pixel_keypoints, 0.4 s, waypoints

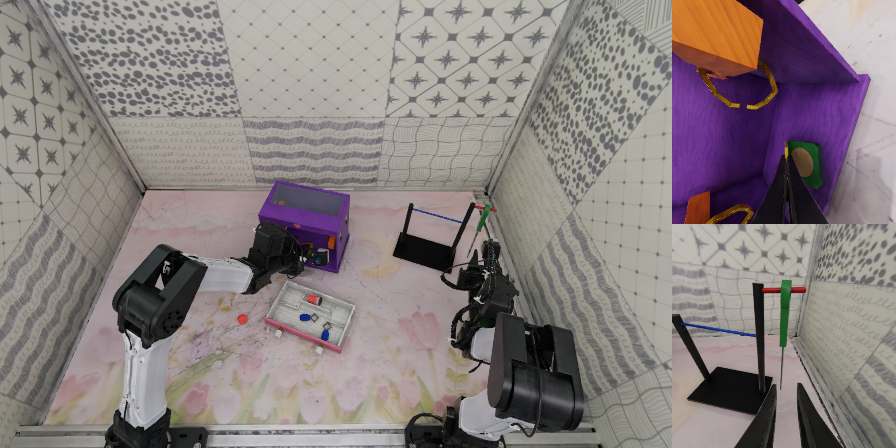R 347 76 871, 24 -68 70, 97 12 -22, 21. L -84 65 1009, 50 -20 85, 4 98 20, 2. Camera 884, 1 -63 -78

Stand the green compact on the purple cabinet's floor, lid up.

R645608500633545501654549499 L444553512470539510470532511
